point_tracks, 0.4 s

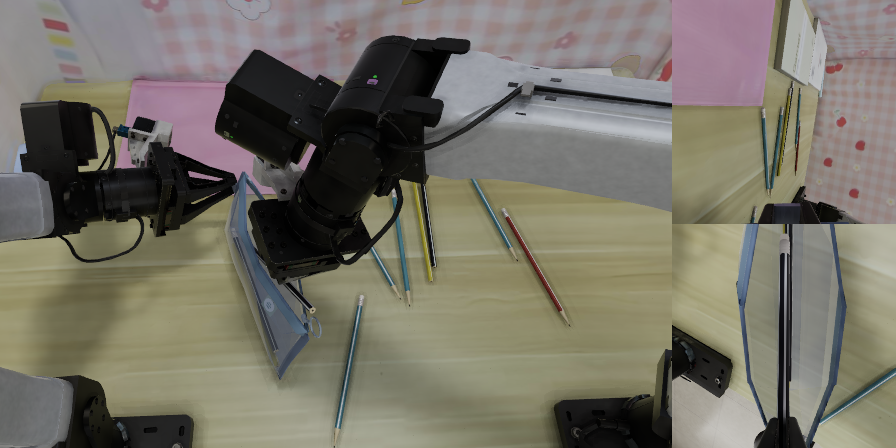R -52 50 487, -36 56 74, 86 -11 50, 6. L -141 -50 600, 84 -13 53, 35 -61 -71, 16. Camera 596, 1 -50 -87
0: (326.6, 202.8, 0.398)
1: (274.1, 274.5, 0.481)
2: (297.4, 270.4, 0.494)
10: (123.1, 193.7, 0.537)
11: (227.7, 174.8, 0.587)
12: (222.4, 193.8, 0.613)

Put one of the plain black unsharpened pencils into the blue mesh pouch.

0: (318.2, 202.6, 0.416)
1: (270.7, 268.6, 0.501)
2: (287.8, 265.6, 0.511)
10: (123.1, 193.6, 0.536)
11: (226.5, 179.1, 0.592)
12: (223.6, 189.6, 0.607)
